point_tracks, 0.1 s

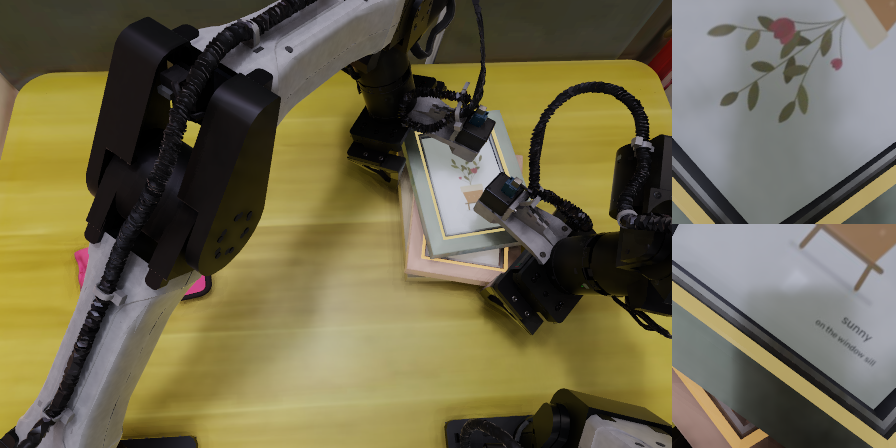R 207 52 556, -29 12 95, 70 -65 30, 86. L 91 -91 610, 30 51 81, -49 81 -33, 86. Camera 546, 3 -36 -93
0: (595.0, 264.8, 0.442)
1: (484.8, 299.9, 0.540)
2: (537.8, 239.0, 0.572)
10: (386.8, 84.3, 0.513)
11: (387.9, 185.8, 0.593)
12: (423.7, 123.5, 0.627)

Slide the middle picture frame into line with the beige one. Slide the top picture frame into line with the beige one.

0: (595.5, 253.9, 0.444)
1: (486.2, 287.9, 0.542)
2: (535.1, 231.9, 0.572)
10: (388.3, 87.9, 0.505)
11: (392.5, 185.2, 0.590)
12: (421.5, 123.7, 0.621)
